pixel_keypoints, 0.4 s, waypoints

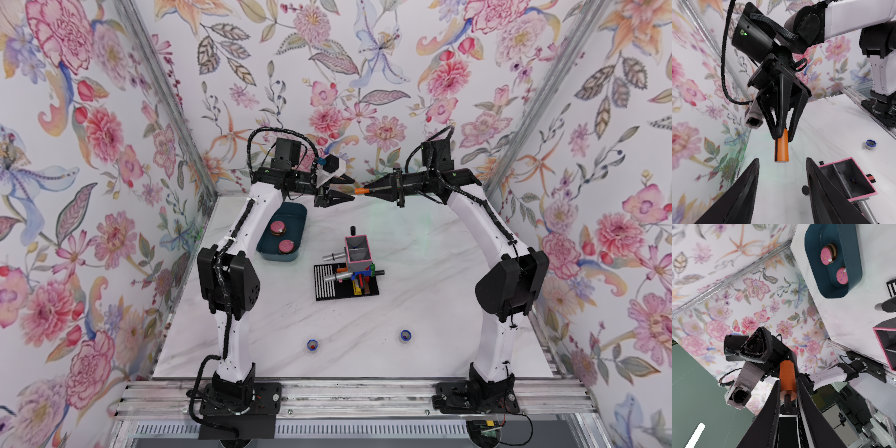R 88 -91 762, -96 10 25, 18 93 33, 15. L 35 -91 762, 97 12 21, -3 92 -40, 49. Camera 882, 1 -63 -77

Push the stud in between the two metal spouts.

R579440500532443503534454497 L475440508519469508519432514
